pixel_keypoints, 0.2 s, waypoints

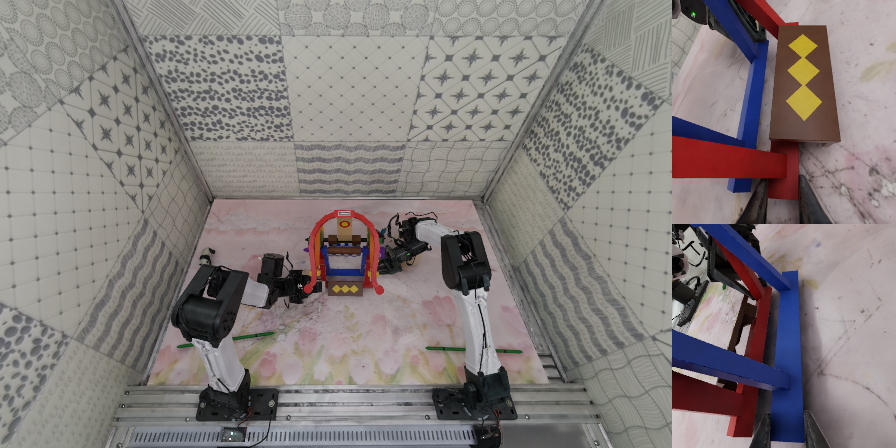R 124 156 979, -86 49 13, -2 -29 96, 23. L -62 199 946, 78 7 62, 3 99 -15, 22. Camera 881, 0 -64 -77

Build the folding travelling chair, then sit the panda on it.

R568541501537568514536563491 L449592499482597496482582494
